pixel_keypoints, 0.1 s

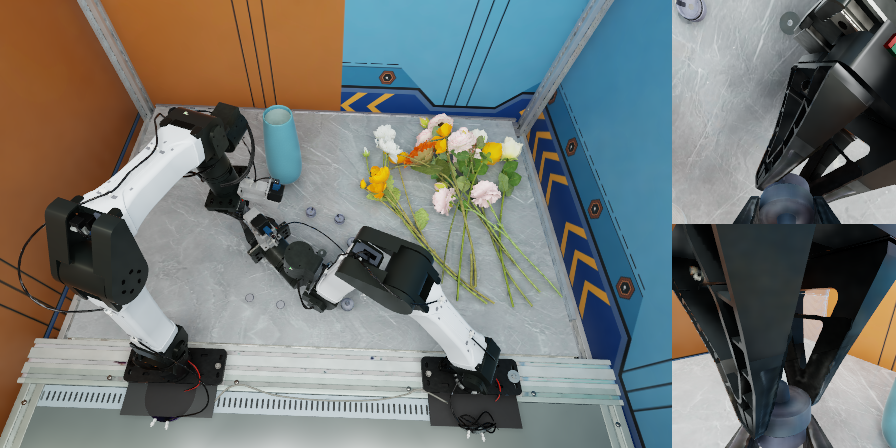R -198 -15 837, -69 -69 23, 73 -64 26, 25. L -203 -30 814, 12 51 85, -12 86 -49, 29. Camera 837, 2 -51 -86

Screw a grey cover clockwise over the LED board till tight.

R446547500408494502415485494 L385429501402499497410462505
